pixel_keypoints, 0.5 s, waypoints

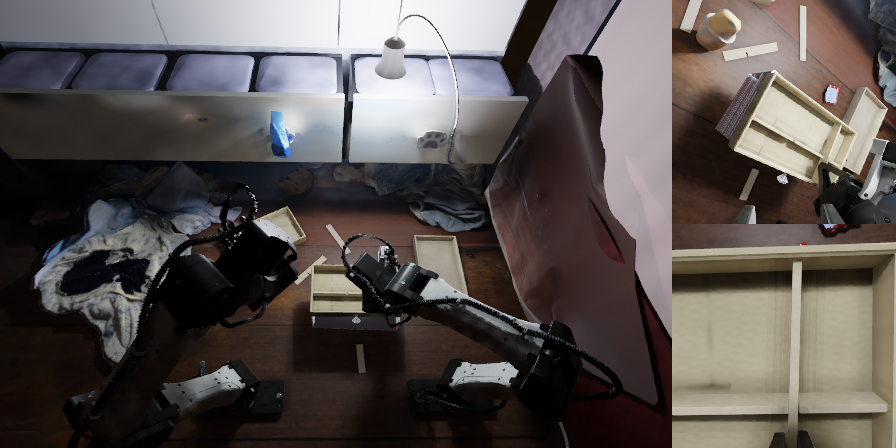R 108 178 845, -1 21 98, 100 4 1, 6. L -101 93 665, 23 3 97, 74 -65 -16, 32. Camera 943, 2 -56 -83

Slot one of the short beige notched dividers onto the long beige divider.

R555612500543608501550609502 L419586500458559499437587501
